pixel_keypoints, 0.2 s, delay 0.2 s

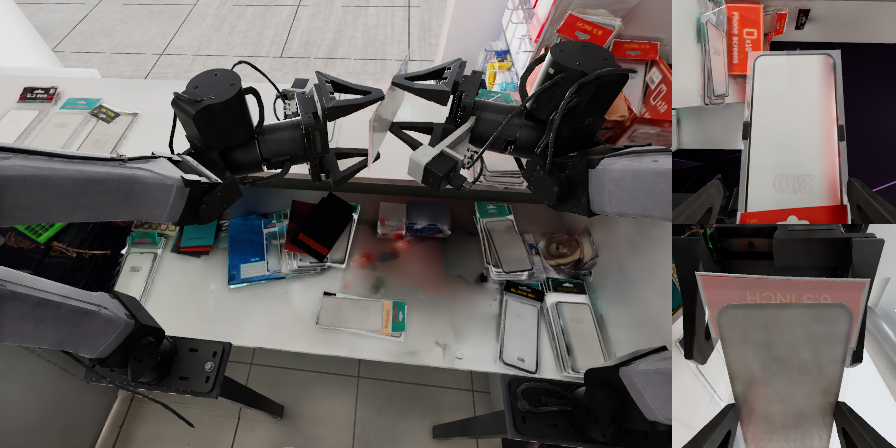R 84 -154 451, -92 -29 27, -6 -56 -83, 70. L 45 -125 442, 98 -21 8, -5 -56 -82, 91. Camera 804, -5 -54 -84

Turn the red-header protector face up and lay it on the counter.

R658355500561364496567283506 L447377492539288482537397495
